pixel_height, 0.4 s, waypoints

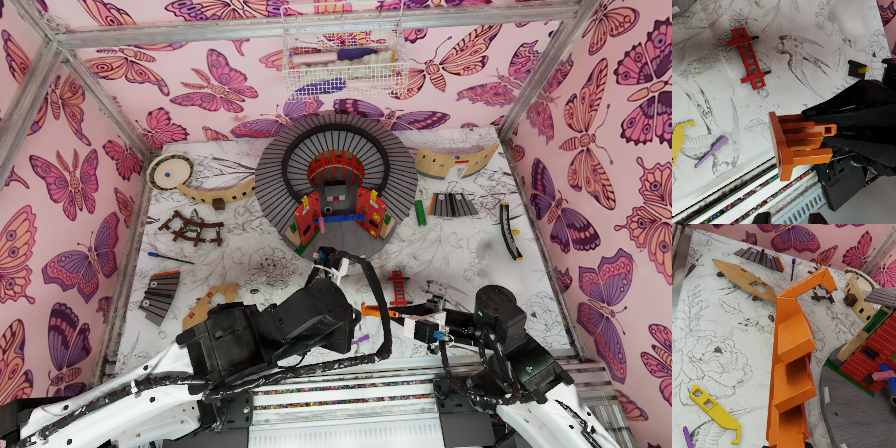R 105 661 131, -91 31 26, 13 -38 91, 12. L 19 582 113, 57 76 31, 82 -50 -29, 16. Camera 869, -1 90 44, 100 1 0

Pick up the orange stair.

R397317202493509501488 L348316286501500504501
